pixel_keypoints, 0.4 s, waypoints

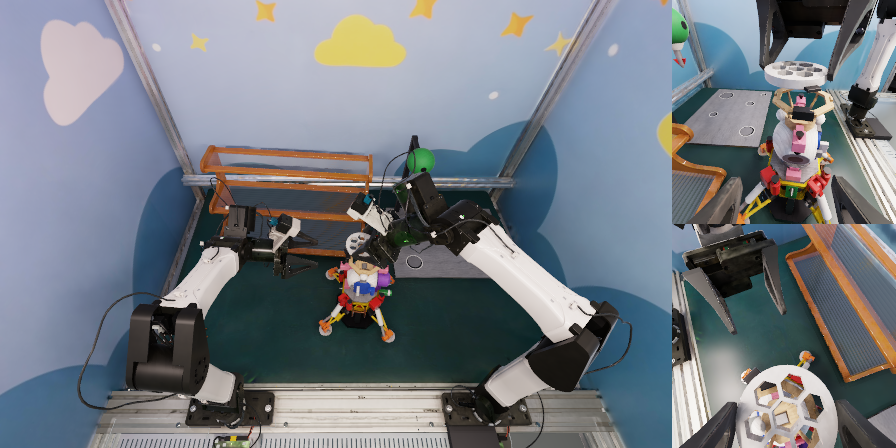R 61 44 709, -68 24 70, 40 -68 62, 69. L -56 71 752, 98 8 16, 5 73 -68, 66. Camera 882, 2 -64 -77

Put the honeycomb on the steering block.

R573517497525554506535517493 L445537522491571527494535509
